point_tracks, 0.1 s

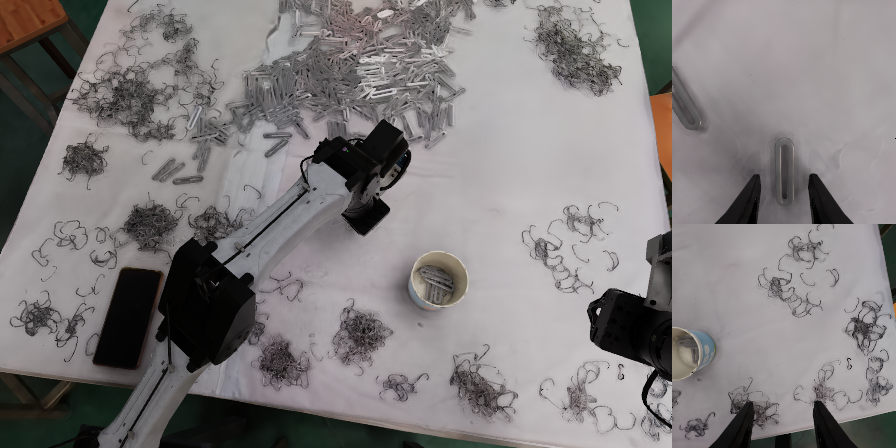R 349 115 540, 12 -3 99, 94 32 -10, 45. L 44 -17 798, 12 23 97, 68 69 -25, 36. Camera 761, 1 -35 -93
0: (678.0, 345.2, 0.421)
1: (588.0, 307.1, 0.544)
2: (640.4, 324.6, 0.537)
10: (354.7, 196.0, 0.682)
11: (370.0, 225.5, 0.791)
12: (349.1, 204.6, 0.805)

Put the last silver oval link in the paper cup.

0: (678.1, 345.1, 0.421)
1: (588.3, 307.0, 0.543)
2: (640.3, 324.4, 0.537)
10: (354.6, 198.0, 0.691)
11: (369.2, 227.2, 0.800)
12: (348.5, 206.6, 0.814)
